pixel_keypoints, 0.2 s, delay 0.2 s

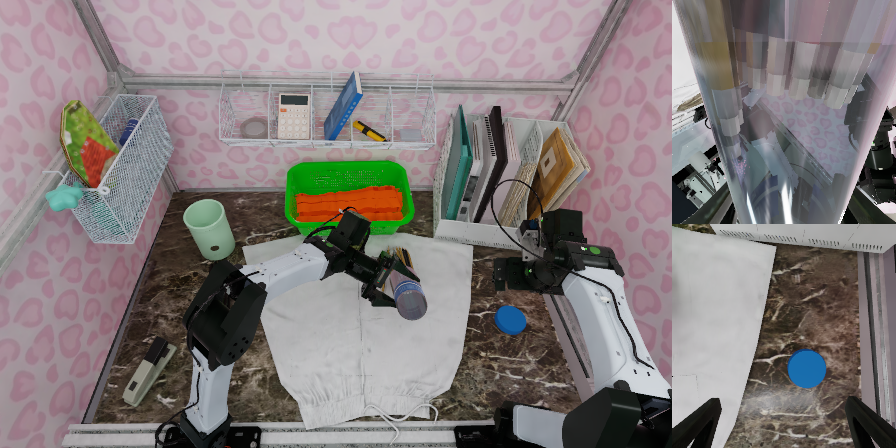R 398 123 799, 4 26 96, 100 6 -6, 92. L 157 149 789, 88 47 -1, 47 -87 -16, 67. Camera 876, -1 -64 -77

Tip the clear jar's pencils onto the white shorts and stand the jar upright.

R706572500651580500707585500 L520598481577616491558661488
